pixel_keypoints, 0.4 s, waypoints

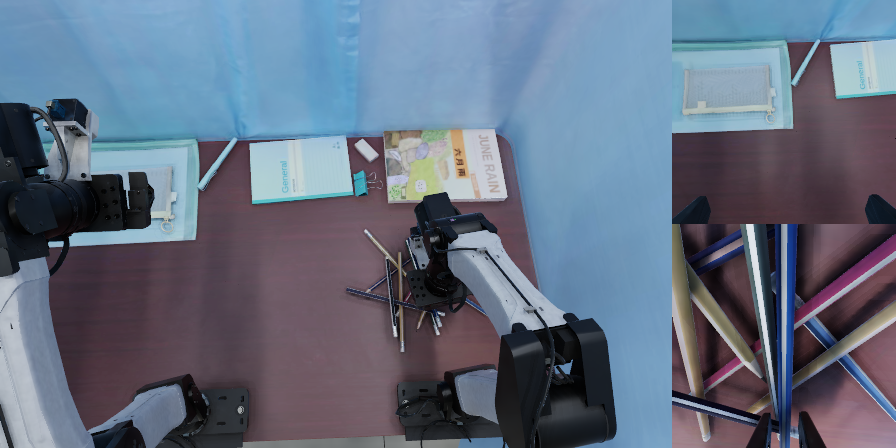R 178 142 839, 3 51 86, 97 -21 9, 19. L -295 -37 602, -1 -16 99, 100 -3 1, 95. Camera 867, 1 -36 -93

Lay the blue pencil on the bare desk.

R606572504586614504604608504
